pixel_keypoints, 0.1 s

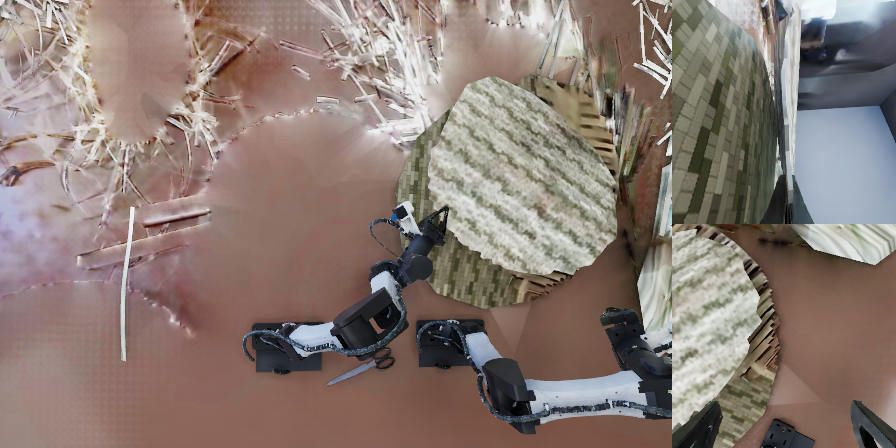R 629 236 909, 32 -21 93, 42 90 5, 93. L 282 -35 1067, 57 -82 8, 18 3 -98, 3. Camera 1143, 10 0 -99

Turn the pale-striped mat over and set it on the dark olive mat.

R800699500 L581537507607481514605481506
